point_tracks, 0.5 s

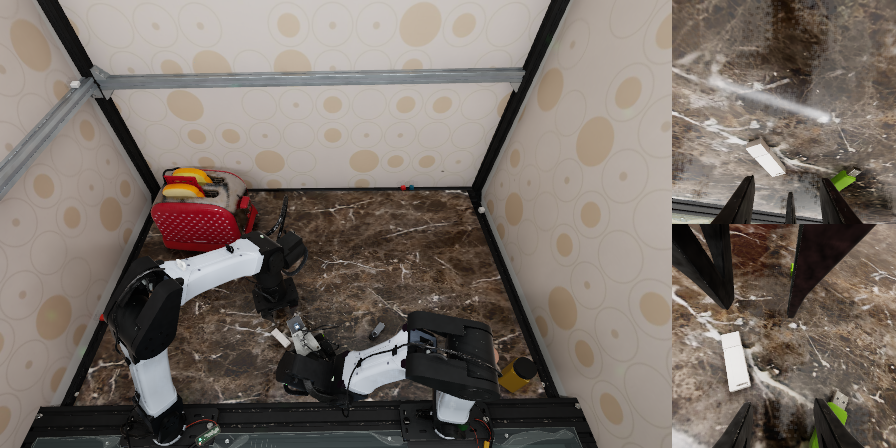R -79 296 840, -34 -15 93, 87 -43 24, 45. L -138 230 862, 8 74 66, 93 -29 21, 45. Camera 867, 0 -65 -76
0: (317.9, 369.3, 0.728)
1: (292.3, 349.6, 0.832)
2: (315.6, 336.0, 0.848)
10: (272.0, 284.7, 0.782)
11: (294.1, 309.6, 0.869)
12: (269.4, 318.6, 0.855)

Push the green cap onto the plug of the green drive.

0: (314.4, 370.9, 0.706)
1: (294.1, 340.4, 0.814)
2: (320.9, 333.7, 0.824)
10: (273.4, 269.1, 0.804)
11: (291.1, 299.5, 0.884)
12: (266.4, 297.9, 0.887)
